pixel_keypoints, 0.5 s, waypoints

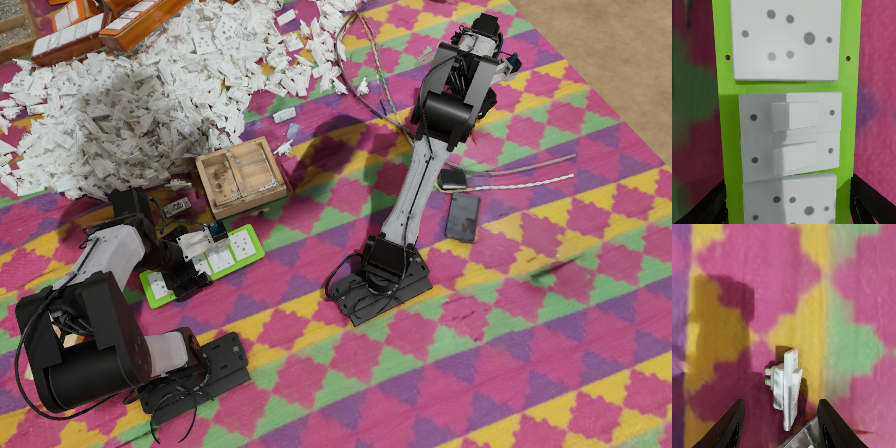R 338 -284 1047, 36 25 90, 41 82 -39, 53. L -278 85 883, 29 24 93, 46 81 -35, 80. Camera 864, 1 -42 -91

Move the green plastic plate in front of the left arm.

R637291517633312516650347514 L327547501373588504358536498
